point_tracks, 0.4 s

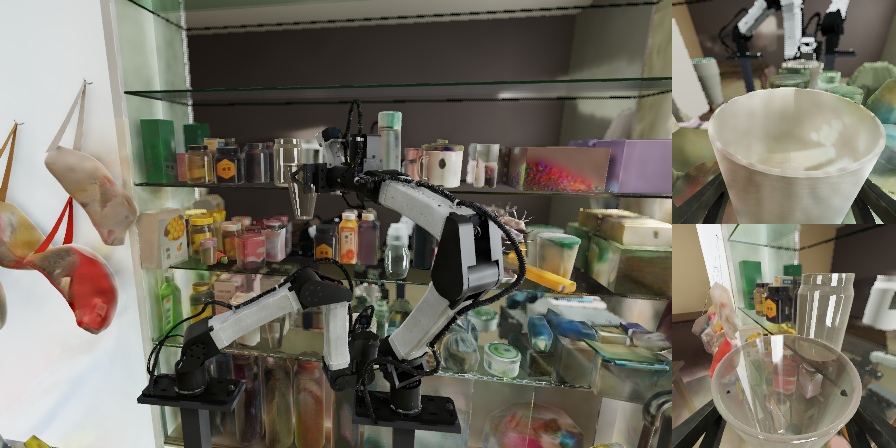R -69 -121 891, -74 -16 65, 67 -16 72, 88. L 73 350 1093, 1 -18 98, 100 4 0, 91. Camera 637, 0 -98 -21
0: (344.7, 179.0, 0.813)
1: (291.7, 176.8, 0.852)
2: (323.5, 174.1, 0.930)
10: (362.2, 360.5, 0.975)
11: (377.9, 339.6, 1.093)
12: (341.6, 338.0, 1.093)

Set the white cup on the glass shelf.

0: (344.7, 178.9, 0.812)
1: (294.4, 176.5, 0.858)
2: (321.1, 174.2, 0.924)
10: (365.1, 351.2, 0.971)
11: (377.7, 329.9, 1.089)
12: (346.5, 330.0, 1.089)
